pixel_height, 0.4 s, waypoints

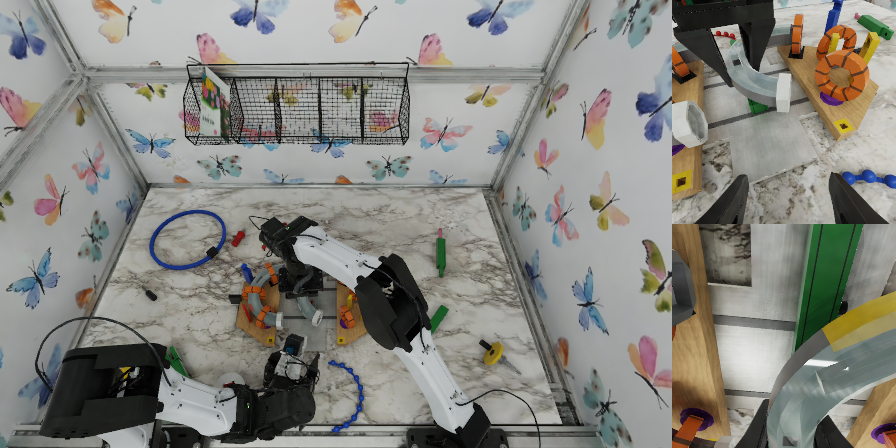R -80 826 438, -1 100 -2, 100 1 9, 29. L -72 825 294, 32 43 84, 94 0 -35, 60. Camera 883, 0 78 63, 100 0 0

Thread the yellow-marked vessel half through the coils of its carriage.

R305294058499516499471 L303355058500500500501
